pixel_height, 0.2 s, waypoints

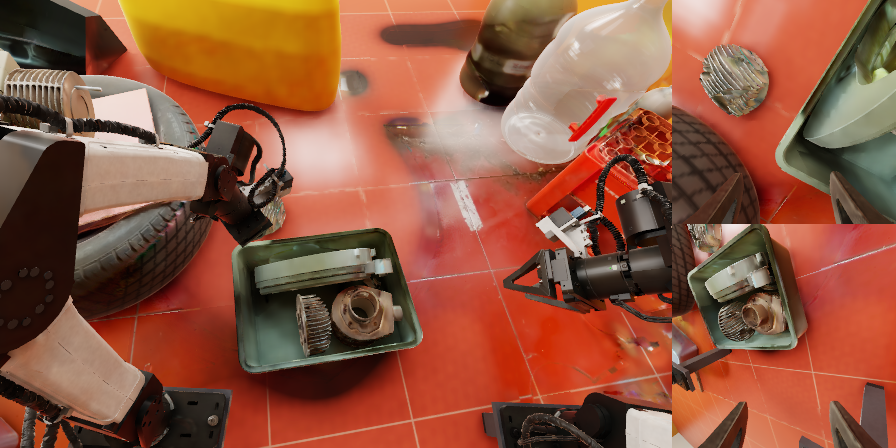R 328 482 155, -52 85 11, 84 53 -10, 59. L -135 580 312, 11 97 23, 63 11 -77, 63. Camera 797, 6 88 47, 100 -6 0

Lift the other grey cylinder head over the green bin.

R522288314500500500501 L245207220493550498498
